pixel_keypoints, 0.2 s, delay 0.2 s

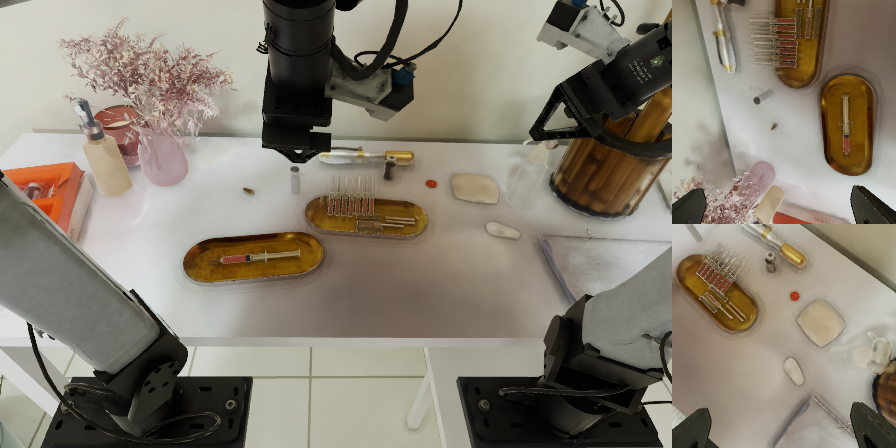R 284 -133 519, -40 30 87, 75 -44 49, 91. L -41 -121 479, -7 31 95, -3 95 -31, 91. Camera 486, 4 -72 -70

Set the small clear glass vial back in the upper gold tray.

R822254500698367498741325502 L455247494451419497460290496
